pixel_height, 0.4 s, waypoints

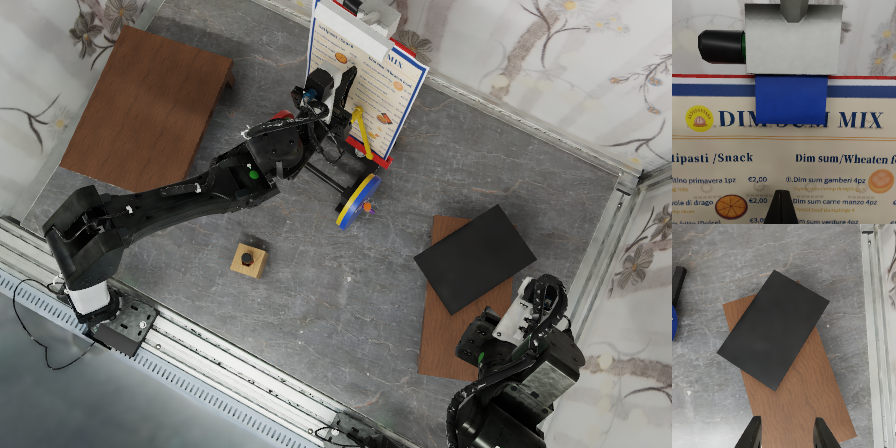R 233 729 -11, 25 82 52, 90 0 -44, 32. L 20 722 372, 59 -4 80, 80 -1 -59, 0. Camera 1022, -1 98 18, 100 1 0

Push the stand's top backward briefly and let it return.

R497320293500500500499 L353070306502499498500
